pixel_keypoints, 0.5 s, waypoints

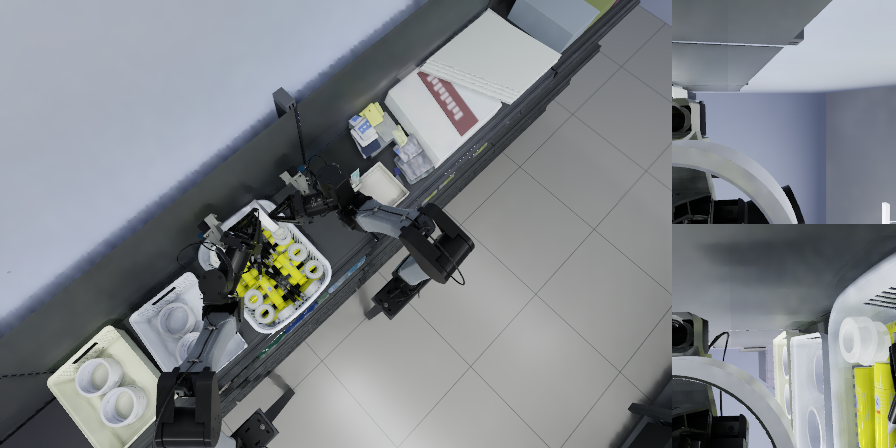R -157 -20 949, -96 26 11, 17 20 97, 14. L -187 -24 873, 38 -92 10, -15 -17 -97, 10. Camera 1083, 0 -30 -95

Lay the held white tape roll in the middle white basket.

R495452482446469479454475500 L382580487406508510408511499
